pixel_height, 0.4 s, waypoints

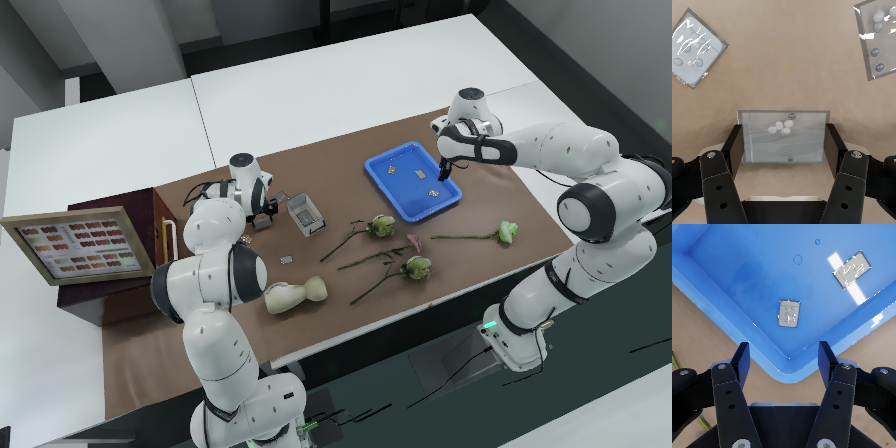R 378 1013 819, 1 100 -1, 21 1 98, 58. L -273 1142 694, 0 100 -1, 93 0 37, 64. Camera 1150, 0 86 51, 100 0 0

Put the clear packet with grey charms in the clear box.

R442173136500500500499 L261211076500506499482
